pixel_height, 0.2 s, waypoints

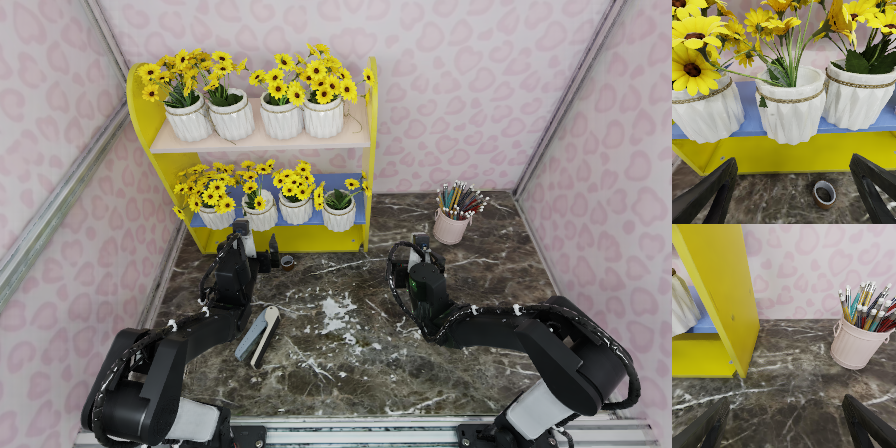R 179 733 508, -2 26 96, 100 1 2, 94. L -216 694 533, -1 20 98, 100 1 1, 94. Camera 881, -1 77 64, 100 1 0

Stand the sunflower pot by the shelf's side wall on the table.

R401251155500506500500 L254235198502499499500
